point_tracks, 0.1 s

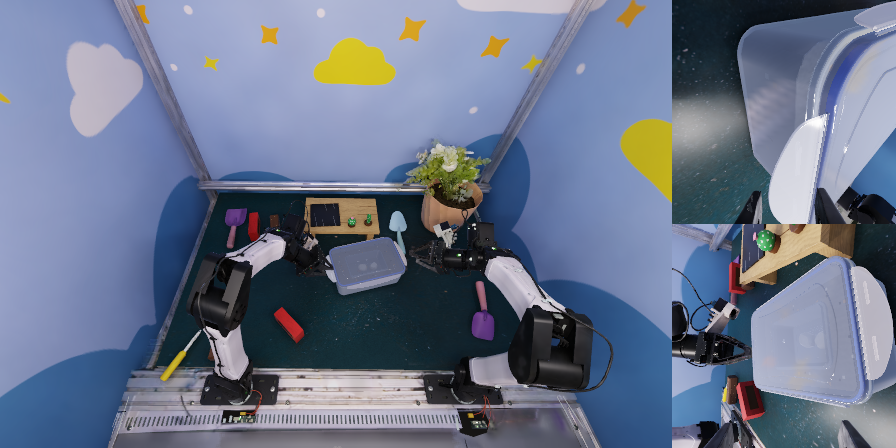R 246 99 834, -80 2 60, 53 48 70, 55. L -31 151 900, 68 46 57, 72 -56 -41, 28. Camera 880, 2 -63 -78
0: (459.1, 259.1, 0.763)
1: (412.7, 251.7, 0.808)
2: (420.8, 261.4, 0.861)
10: (298.8, 255.6, 0.831)
11: (331.7, 266.5, 0.890)
12: (321.5, 273.7, 0.909)

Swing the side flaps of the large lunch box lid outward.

0: (460.8, 275.9, 0.752)
1: (413.4, 268.4, 0.785)
2: (419.3, 280.5, 0.837)
10: (291.3, 257.6, 0.823)
11: (324.5, 267.6, 0.886)
12: (314.8, 274.6, 0.904)
